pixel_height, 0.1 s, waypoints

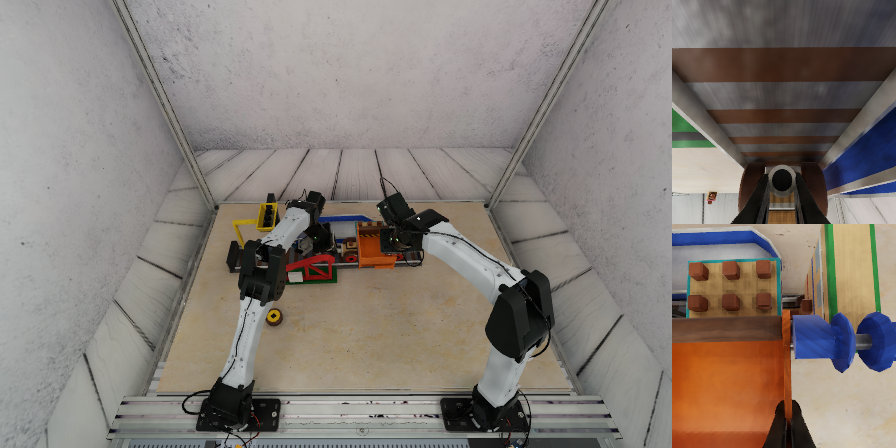R 162 698 529, -1 86 50, 100 0 3, 4. L -13 836 610, 49 87 3, -4 -2 100, 18. Camera 880, -1 75 66, 100 1 0

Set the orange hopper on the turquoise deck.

R393246175500500499496 L335250044499500500495
